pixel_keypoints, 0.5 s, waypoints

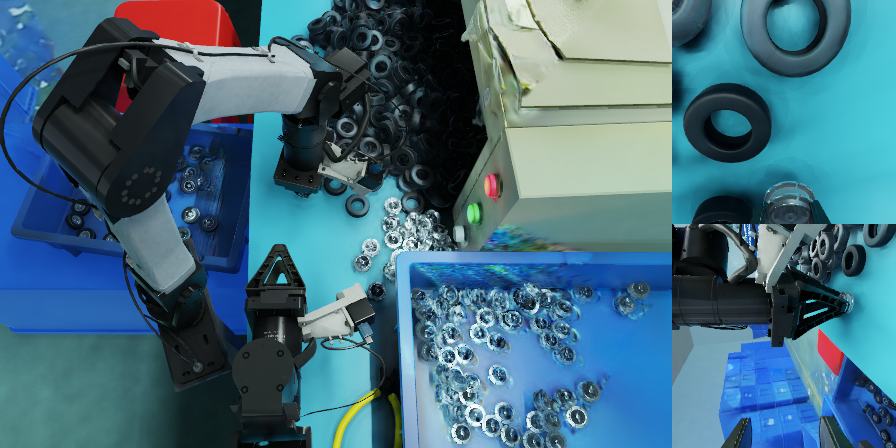R -70 47 644, -2 -83 56, -1 56 83, 39. L -49 -60 797, -6 44 90, -23 87 -44, 22. Camera 744, 0 -38 -92

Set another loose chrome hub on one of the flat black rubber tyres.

R442693502443536498447573504 L463335462468418475466391467
